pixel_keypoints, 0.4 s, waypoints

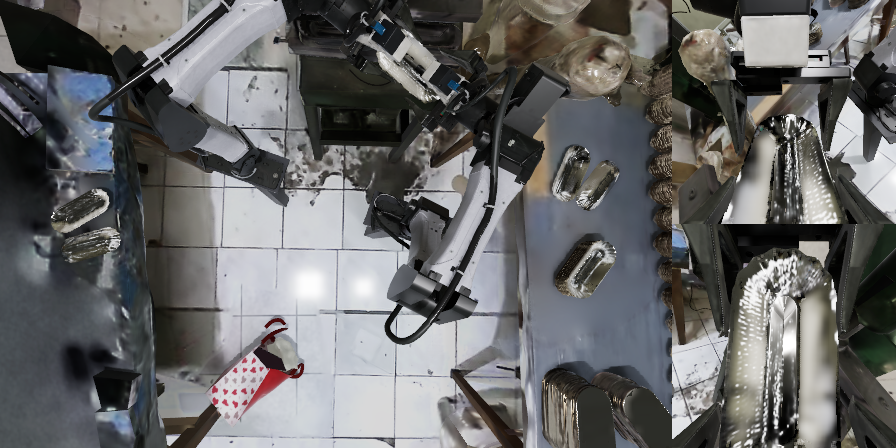R 165 -263 596, -62 -68 38, 57 -73 -38, 91. L 110 -281 556, 79 37 48, -57 72 38, 67. Camera 860, 3 -6 -100

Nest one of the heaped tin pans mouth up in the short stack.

R642338501581302483600265522 L511180500557271487574233516
